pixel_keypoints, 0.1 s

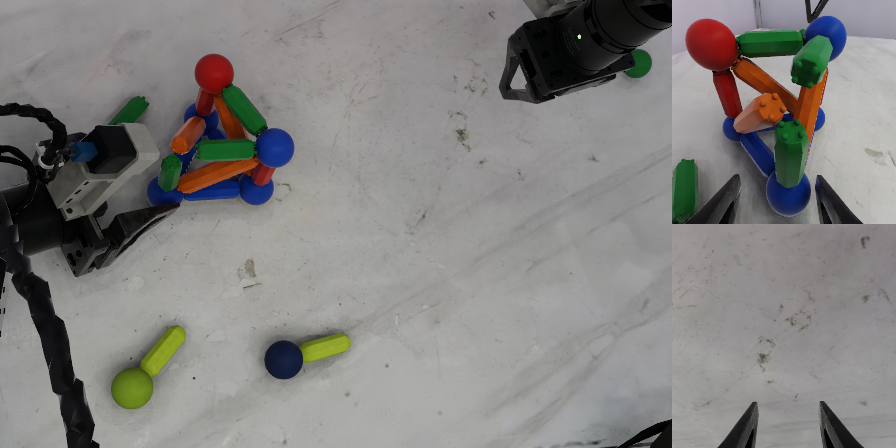R 187 -138 824, -33 23 92, 87 -29 39, 43. L -163 -36 744, 73 -28 62, 48 86 -18, 54. Camera 728, 27 -36 -89

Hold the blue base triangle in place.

R751211455644298458687265460 L192502510341507507304396512
